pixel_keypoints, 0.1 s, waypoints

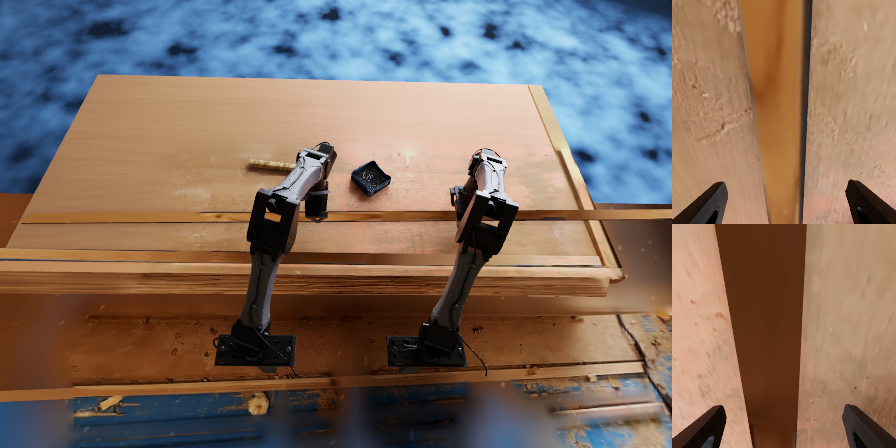R 402 -32 1152, -3 51 86, 2 86 -51, 80. L -60 -48 1128, -1 48 88, 1 -88 48, 82. Camera 1003, 3 -50 -86

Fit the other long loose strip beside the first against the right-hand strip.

R632456512616467513622508510 L481457526482470520482505523
